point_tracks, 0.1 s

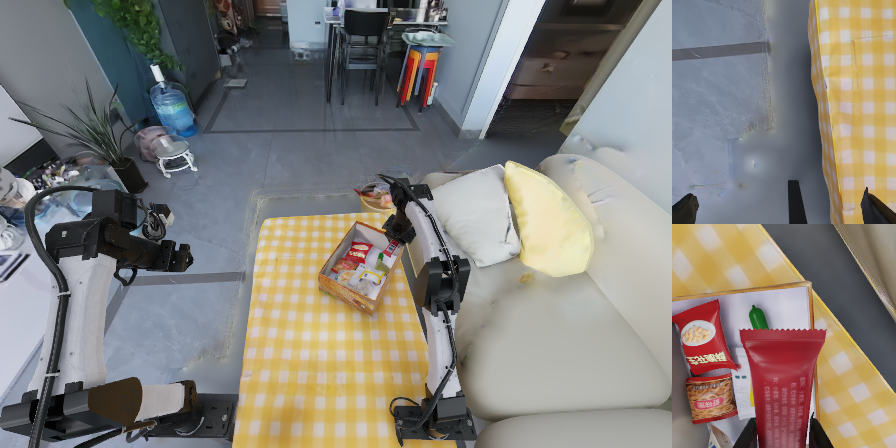R 201 62 926, 0 56 83, 80 49 -33, 28. L -403 87 663, -2 26 97, 100 4 1, 92. Camera 1275, 2 -69 -72
0: (402.5, 222.0, 0.827)
1: (389.1, 238.6, 0.934)
2: (401.6, 245.9, 0.918)
10: (135.8, 252.0, 0.547)
11: (192.9, 260.6, 0.664)
12: (146.5, 259.0, 0.663)

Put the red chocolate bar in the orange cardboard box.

0: (375.8, 225.3, 0.838)
1: (365.7, 241.4, 0.944)
2: (377.4, 247.7, 0.931)
10: (135.7, 251.9, 0.547)
11: (192.9, 260.5, 0.664)
12: (146.5, 259.0, 0.663)
